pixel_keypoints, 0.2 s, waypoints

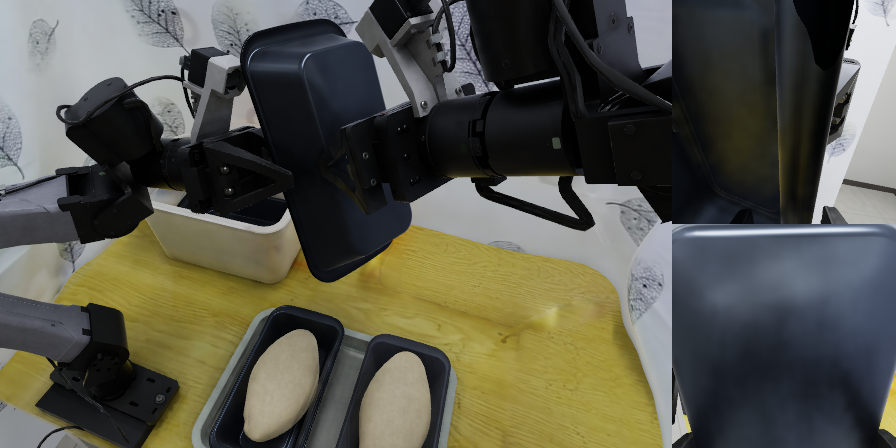R 29 -70 408, -60 -7 80, 75 -40 52, 87. L -42 -48 417, 88 12 -47, -47 39 -79, 35. Camera 692, 0 -71 -70

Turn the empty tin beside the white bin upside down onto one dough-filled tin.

R642372501490416506566365494 L362414500438439496472411504
